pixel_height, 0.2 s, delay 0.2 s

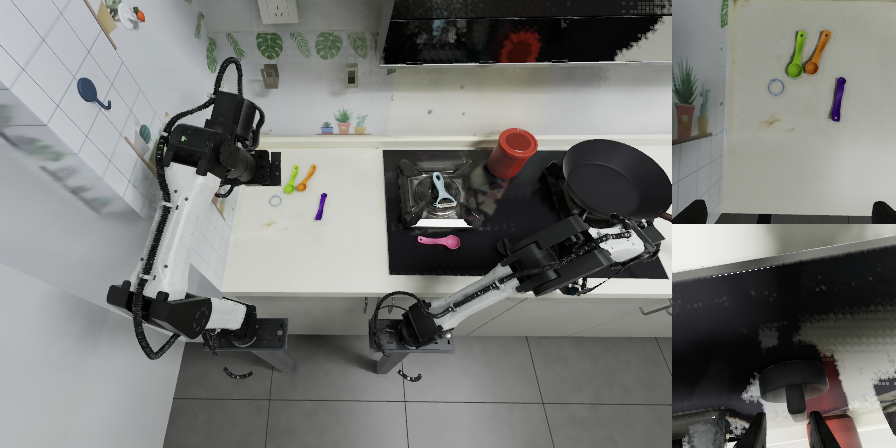R 575 850 389, -6 86 51, -98 -14 11, 26. L -190 583 445, 2 88 48, 100 -2 0, 94. Camera 887, -2 88 48, 100 2 0

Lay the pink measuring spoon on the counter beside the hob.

R552236083491479486530 L254174303
